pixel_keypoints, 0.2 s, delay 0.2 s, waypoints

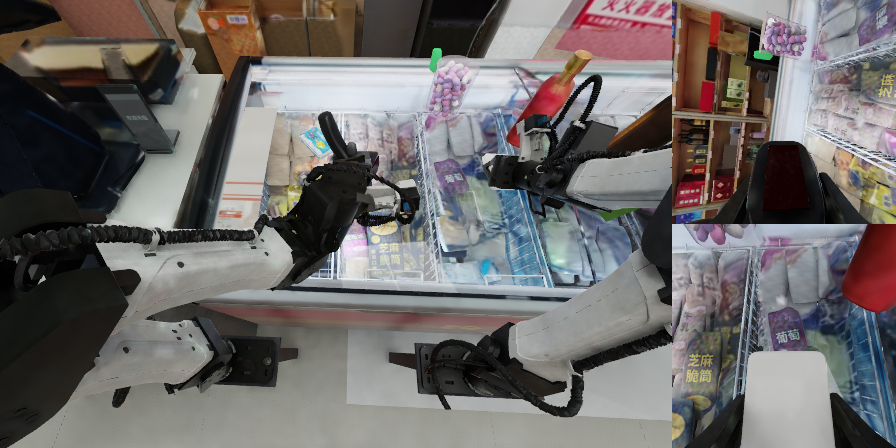R 388 -132 633, -2 -34 94, 100 3 3, 60. L 55 -105 503, 40 -66 63, 14 73 67, 43. Camera 545, -2 -43 -90

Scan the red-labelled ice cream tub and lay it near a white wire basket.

R699430532651415529681416523 L497484487521437482521410512
